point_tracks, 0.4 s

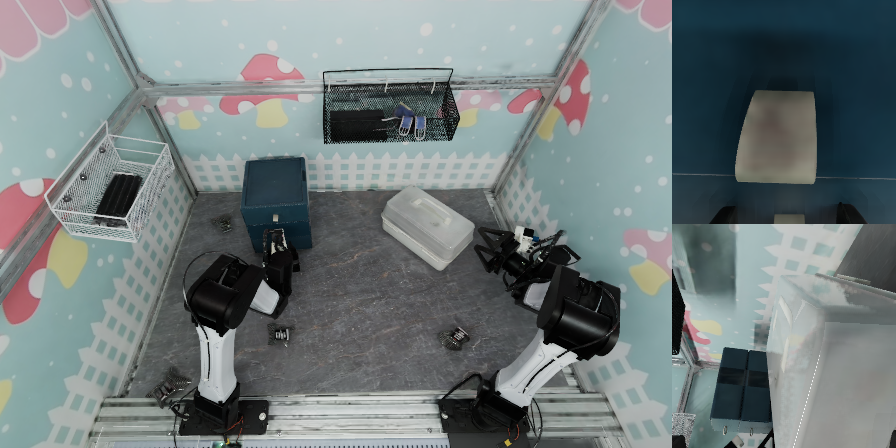R 414 46 912, -58 -57 58, 21 58 79, 90. L -169 72 1011, -12 -56 82, 99 -9 8, 45. Camera 883, 0 -63 -78
0: (519.8, 267.7, 0.842)
1: (484.2, 229.3, 0.868)
2: (478.6, 250.2, 0.955)
10: (281.7, 272.9, 0.913)
11: (292.7, 245.8, 1.013)
12: (272.0, 247.9, 1.008)

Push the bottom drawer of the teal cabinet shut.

0: (519.8, 267.7, 0.842)
1: (484.2, 229.4, 0.868)
2: (478.6, 250.2, 0.955)
10: (281.7, 272.0, 0.915)
11: (293.2, 245.3, 1.017)
12: (272.9, 247.0, 1.012)
